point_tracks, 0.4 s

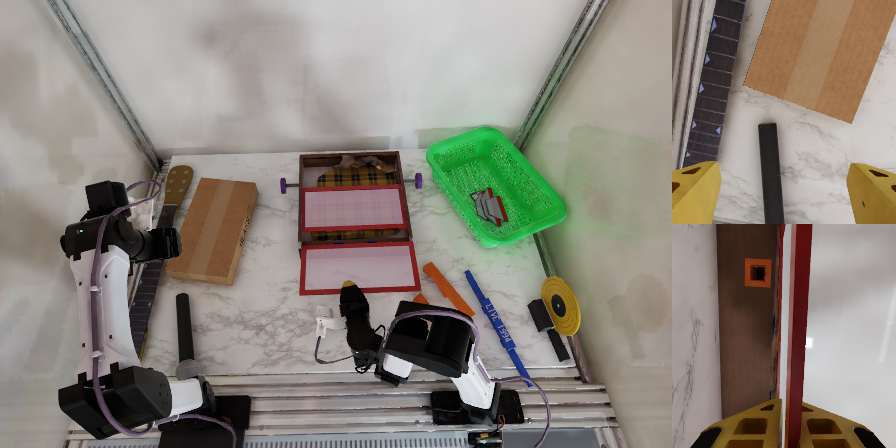R 30 152 966, -21 -78 59, -8 -58 -81, 3. L -384 53 837, -7 14 99, 98 -17 9, 60. Camera 986, -1 -52 -85
0: (360.0, 331.0, 0.896)
1: (348.3, 287.5, 0.976)
2: (347.8, 283.3, 0.957)
10: (132.2, 243.8, 0.718)
11: (176.1, 245.3, 0.840)
12: (137.9, 251.9, 0.833)

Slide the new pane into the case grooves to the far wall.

0: (359.8, 330.5, 0.889)
1: (347.5, 286.0, 0.966)
2: (347.3, 282.4, 0.949)
10: (132.2, 243.9, 0.718)
11: (176.2, 245.4, 0.840)
12: (137.9, 251.9, 0.833)
